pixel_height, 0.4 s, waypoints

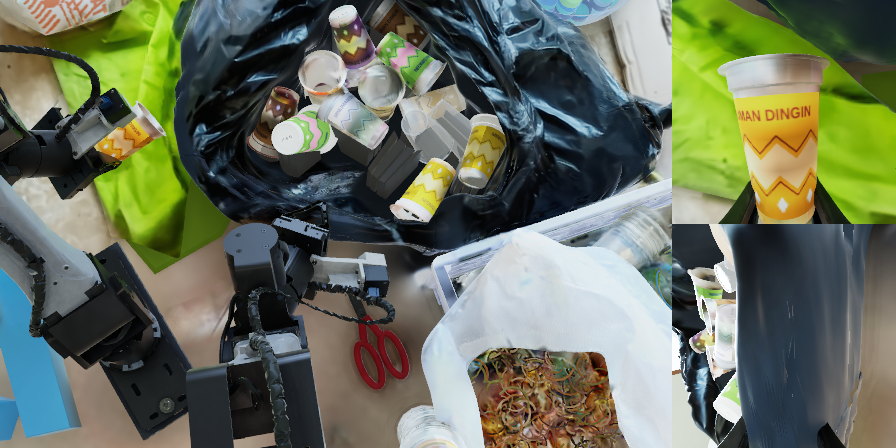R -23 948 241, 32 57 75, -13 81 -57, 34. L -310 998 346, 41 86 31, 55 4 -84, 35. Camera 1049, 0 97 24, 100 0 0

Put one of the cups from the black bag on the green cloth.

R318219101499500500497 L117160046497501494499
